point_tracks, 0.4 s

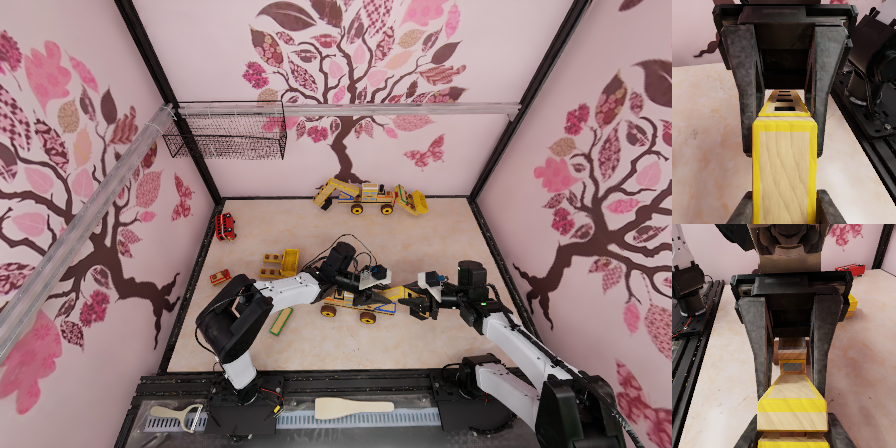R 189 199 761, -96 1 28, 18 -76 62, 31. L 146 203 778, 92 35 16, -18 76 -62, 31. Camera 887, 0 -63 -77
0: (449.4, 298.0, 0.727)
1: (403.1, 303.6, 0.746)
2: (403.6, 286.7, 0.777)
10: (348.5, 281.4, 0.759)
11: (386.2, 303.0, 0.762)
12: (387.3, 286.5, 0.794)

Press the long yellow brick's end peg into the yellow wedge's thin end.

0: (447.8, 293.3, 0.716)
1: (401.3, 299.0, 0.734)
2: (400.9, 285.9, 0.756)
10: (349.7, 286.6, 0.768)
11: (385.6, 307.5, 0.778)
12: (386.4, 295.7, 0.803)
